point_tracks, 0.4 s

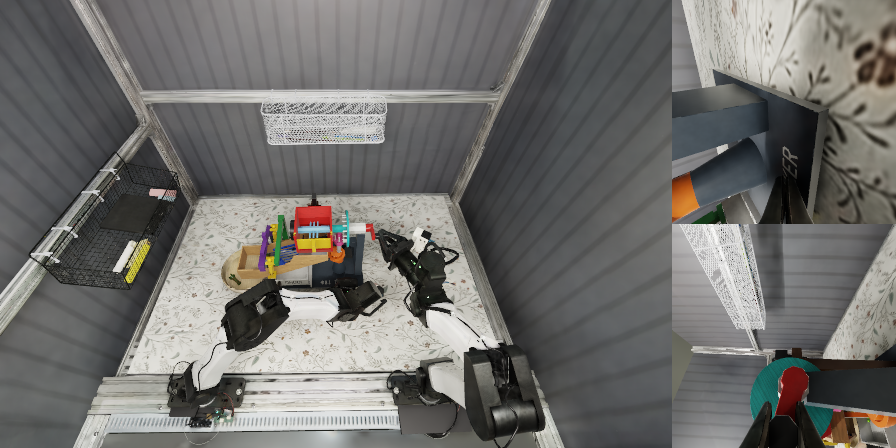R 134 32 800, -53 -68 51, 0 60 80, 16. L 36 204 959, 0 -23 97, 2 97 23, 0. Camera 894, -1 -63 -78
0: (409.7, 266.1, 0.739)
1: (383.1, 231.3, 0.785)
2: (381.4, 238.4, 0.814)
10: (348.0, 299.8, 0.842)
11: (346.5, 285.2, 0.961)
12: (346.4, 279.9, 0.956)

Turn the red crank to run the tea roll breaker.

0: (409.5, 266.5, 0.742)
1: (382.4, 233.9, 0.798)
2: (381.6, 238.0, 0.814)
10: (347.3, 300.6, 0.846)
11: (345.8, 287.1, 0.966)
12: (345.8, 281.8, 0.962)
